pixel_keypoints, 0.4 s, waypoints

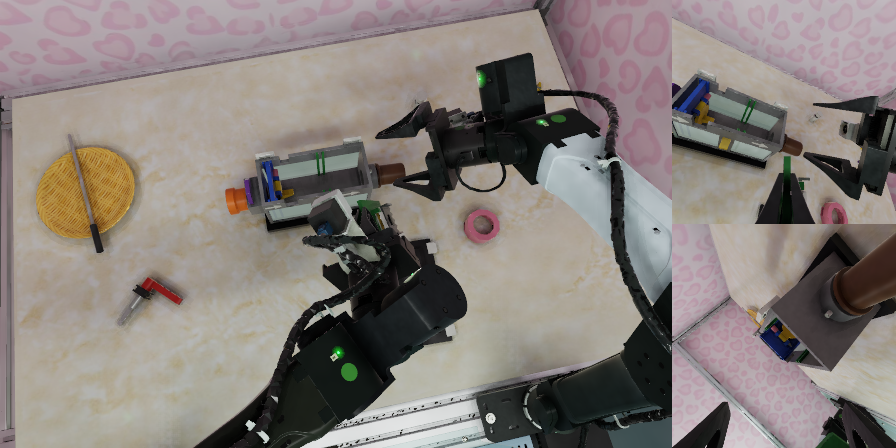R 86 -98 650, -84 8 54, 38 79 47, 79. L 38 -9 564, -5 -75 66, 85 -38 -37, 5. Camera 767, 0 -28 -96

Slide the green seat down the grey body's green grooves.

R635370496545342487563421500 L517540447513436479498443468
